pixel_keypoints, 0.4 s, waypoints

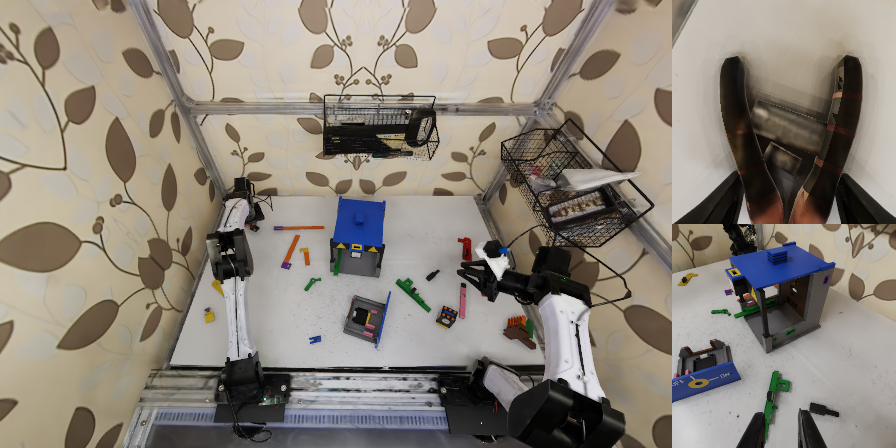R 340 120 735, -69 -18 70, 65 -59 48, 20. L -351 -14 1133, -19 26 95, 89 -37 28, 64. Camera 889, -1 -63 -78

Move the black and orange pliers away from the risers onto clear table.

R679590500623577497631559503 L409477493416484490407490499
